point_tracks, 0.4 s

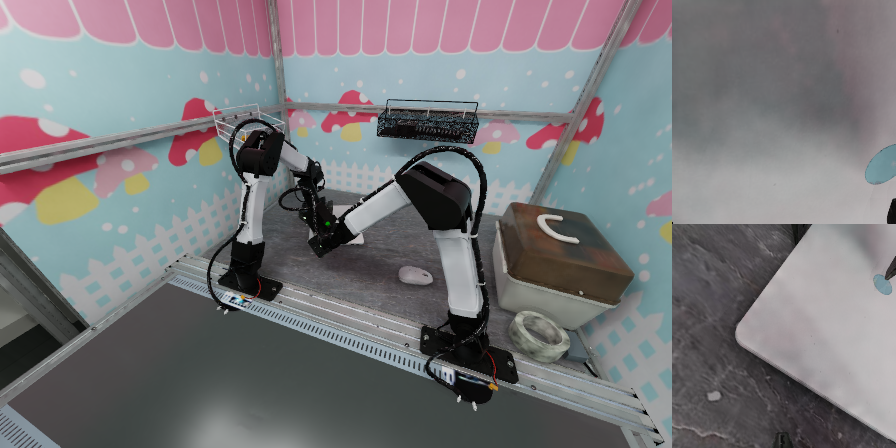R -46 63 821, -19 13 97, 80 -55 23, 0. L -65 -14 1004, 30 82 49, 95 -28 -12, 100. Camera 554, 0 -84 -54
0: (328.0, 240.0, 0.704)
1: (320.4, 243.9, 0.819)
2: (325.1, 240.6, 0.823)
10: (310.6, 195.9, 0.946)
11: (334.1, 216.7, 0.997)
12: (307.4, 224.7, 1.011)

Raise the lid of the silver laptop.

0: (328.1, 240.0, 0.704)
1: (320.4, 243.8, 0.819)
2: (325.1, 240.6, 0.823)
10: (314.2, 191.6, 0.941)
11: (339.3, 210.8, 0.992)
12: (313.2, 220.2, 1.013)
